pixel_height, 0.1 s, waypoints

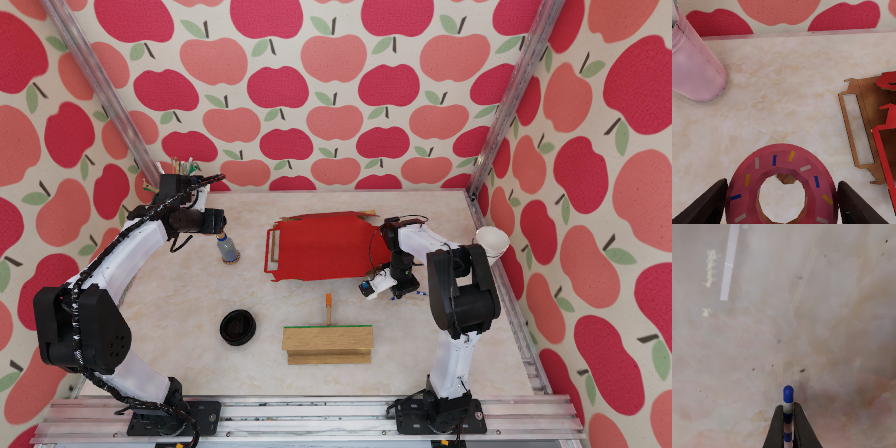R 159 826 436, 4 99 -14, -34 15 93, 6. L -362 667 582, 4 76 65, 100 1 -7, 73. Camera 861, -1 76 65, 100 2 0

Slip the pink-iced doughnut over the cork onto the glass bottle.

R399301022493499497494 L211221193500500500494
